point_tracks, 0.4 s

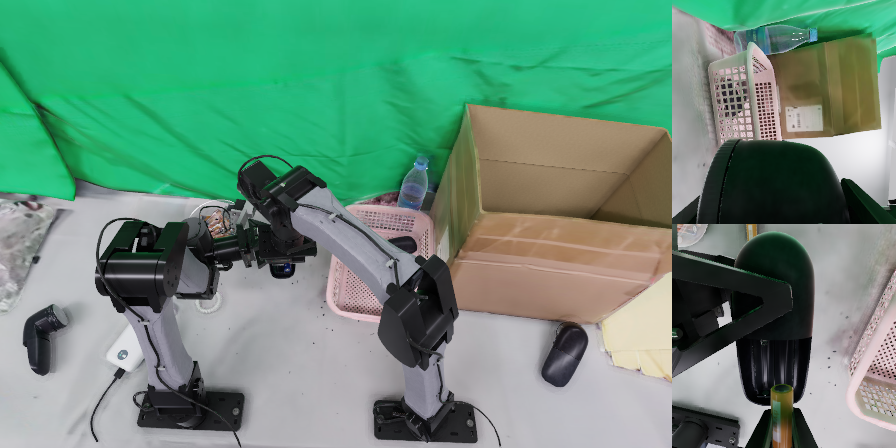R -98 69 784, -13 46 88, 98 -6 18, 14. L -122 35 875, 97 -18 17, 7 -45 -89, 77. Camera 877, 2 -55 -84
0: (288.3, 231.9, 0.679)
1: (278.2, 259.1, 0.781)
2: (295.1, 257.9, 0.787)
10: (226.0, 250.0, 0.854)
11: (279.8, 230.0, 0.832)
12: (282.0, 248.3, 0.918)

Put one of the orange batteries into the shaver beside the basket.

0: (289.7, 231.5, 0.698)
1: (282.4, 257.1, 0.802)
2: (292.2, 256.3, 0.806)
10: (226.0, 250.1, 0.854)
11: (280.3, 234.3, 0.850)
12: (281.6, 244.8, 0.900)
